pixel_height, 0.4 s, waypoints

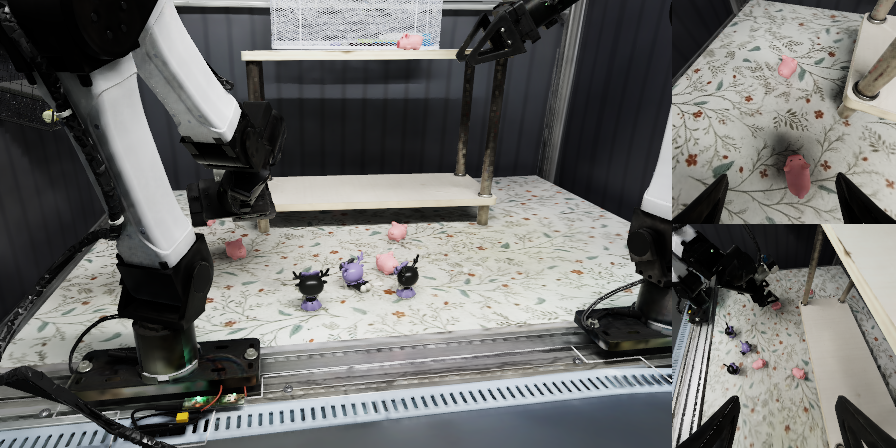R 212 23 779, -81 59 3, 2 -2 100, 76. L -189 277 737, -38 62 69, 89 4 46, 85. Camera 364, 0 37 93, 100 0 0

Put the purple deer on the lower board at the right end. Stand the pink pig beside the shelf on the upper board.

R460090292497477495501 L233203105508533498501
